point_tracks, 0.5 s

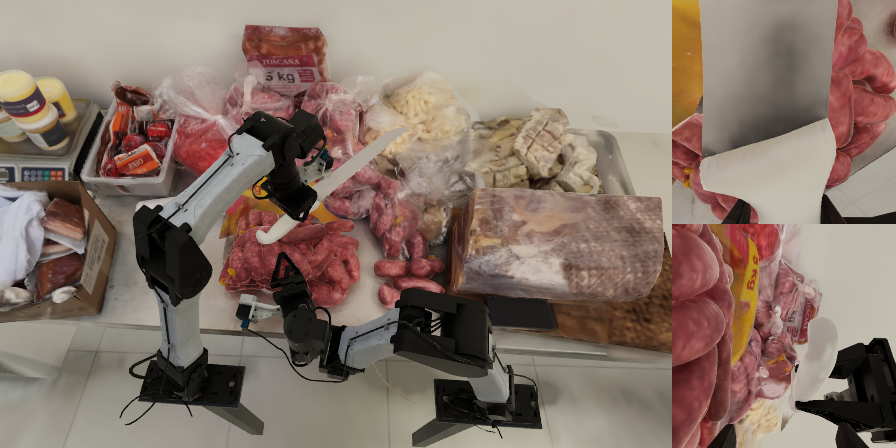R -102 83 828, -26 -81 53, -13 -51 -85, 58. L -85 -24 861, 8 50 86, 72 57 -40, 38. Camera 914, 0 -54 -84
0: (298.7, 318.7, 0.764)
1: (290.8, 272.1, 0.861)
2: (282.0, 255.9, 0.794)
10: (285.4, 179.5, 0.758)
11: (305.6, 220.4, 0.850)
12: (287.1, 205.1, 0.873)

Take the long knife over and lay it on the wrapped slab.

0: (296.3, 317.9, 0.752)
1: (286.8, 269.6, 0.845)
2: (279.8, 253.8, 0.779)
10: (288.8, 179.7, 0.763)
11: (302.0, 214.3, 0.865)
12: (295.6, 208.9, 0.872)
